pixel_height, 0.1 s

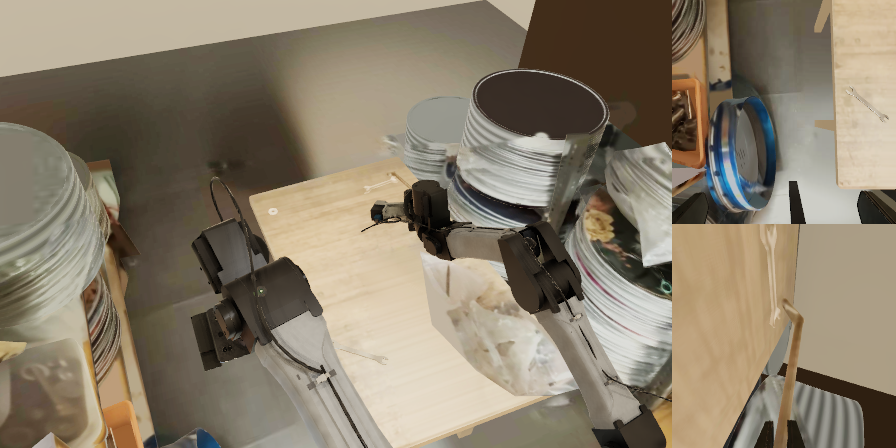R 194 880 979, -5 30 95, -14 -95 29, 10. L -110 631 420, -17 88 45, 93 0 36, 92. Camera 933, 0 71 71, 100 -1 0

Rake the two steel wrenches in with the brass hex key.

R414211046494497499490 L252333302
